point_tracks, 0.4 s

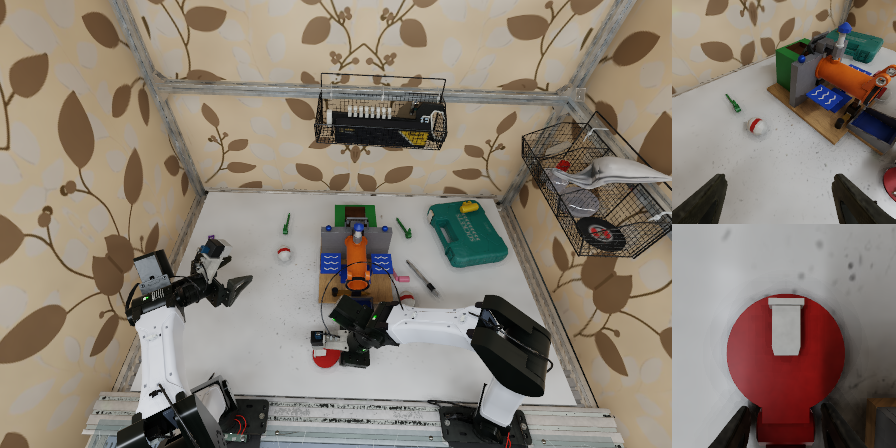R 21 340 841, -34 59 73, 2 -77 64, 51. L -238 109 769, 60 -26 76, 75 52 -41, 79. Camera 879, 1 -64 -77
0: (362.4, 338.3, 0.754)
1: (344.0, 367.7, 0.819)
2: (344.1, 339.9, 0.864)
10: (189.7, 290.2, 0.677)
11: (250.0, 281.8, 0.748)
12: (224.3, 257.7, 0.789)

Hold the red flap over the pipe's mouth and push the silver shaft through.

0: (366.8, 335.2, 0.738)
1: (348.2, 366.0, 0.803)
2: (348.0, 337.7, 0.848)
10: (189.6, 290.2, 0.677)
11: (250.1, 281.9, 0.748)
12: (224.2, 257.5, 0.789)
